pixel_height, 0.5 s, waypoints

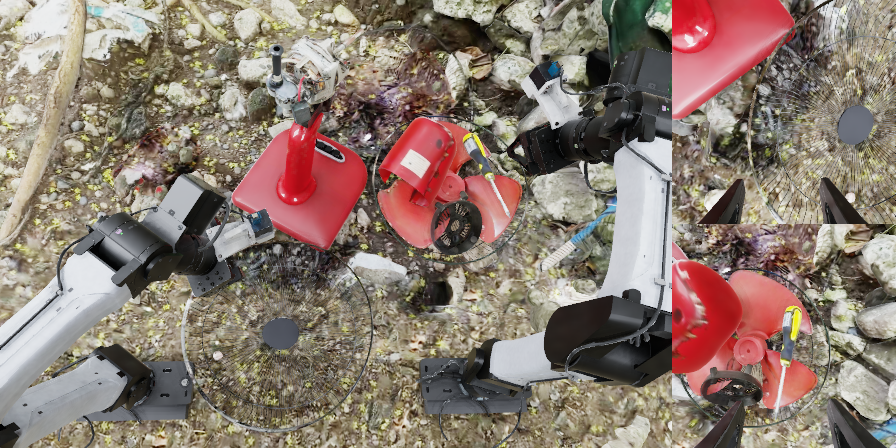R 350 651 361, -21 89 40, 90 2 43, 61. L -126 742 182, 34 93 14, 43 -2 -90, 54. Camera 883, 5 95 32, 100 -6 0

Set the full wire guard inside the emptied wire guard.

R518132203502474504490 L290261145508521497491
